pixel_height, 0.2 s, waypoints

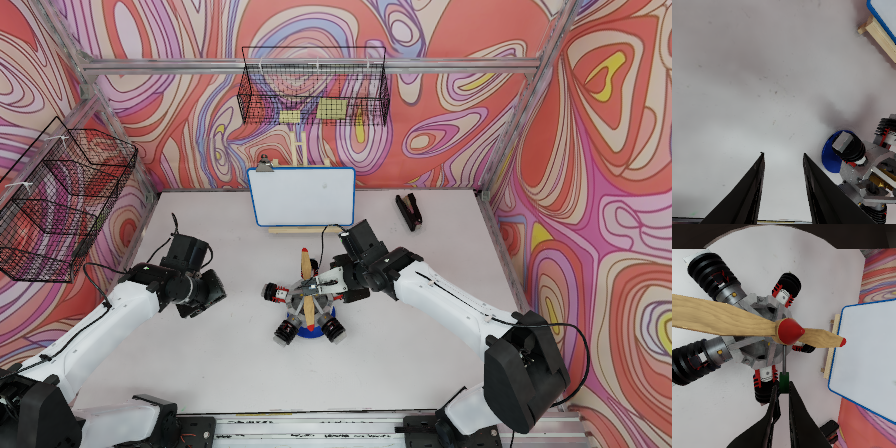R -8 714 417, -49 81 34, -23 -49 84, 9. L -291 754 393, 10 93 36, 85 -27 46, 37. Camera 881, 0 77 64, 100 0 0

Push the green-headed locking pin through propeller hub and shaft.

R337277167501505499491 L215297127500500500499
